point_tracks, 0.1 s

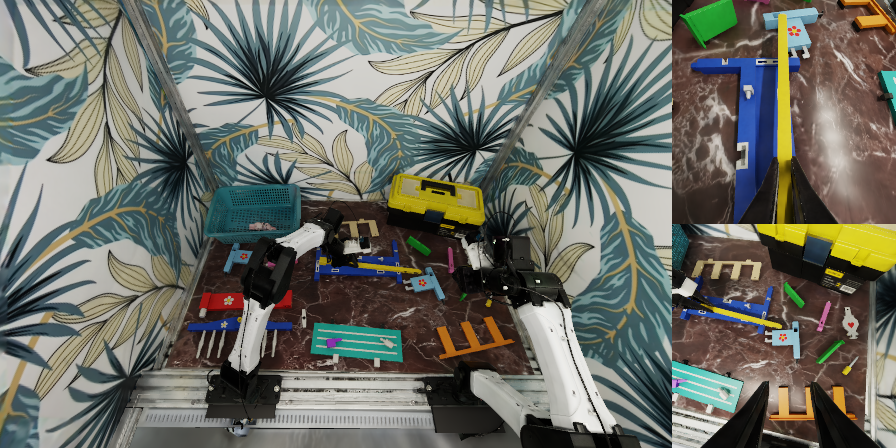R 351 140 739, -11 9 99, 99 -12 12, 46. L 69 141 961, 65 55 52, -9 74 -67, 13. Camera 893, 2 -63 -78
0: (493.2, 279.8, 0.621)
1: (452.2, 276.4, 0.736)
2: (474.3, 273.1, 0.743)
10: (333.2, 246.3, 0.899)
11: (355.1, 267.3, 0.950)
12: (355.4, 259.6, 0.972)

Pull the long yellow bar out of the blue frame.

0: (493.2, 279.8, 0.621)
1: (452.1, 276.4, 0.736)
2: (474.3, 273.1, 0.743)
10: (336.5, 251.8, 0.863)
11: (359.4, 269.9, 0.923)
12: (359.6, 264.8, 0.935)
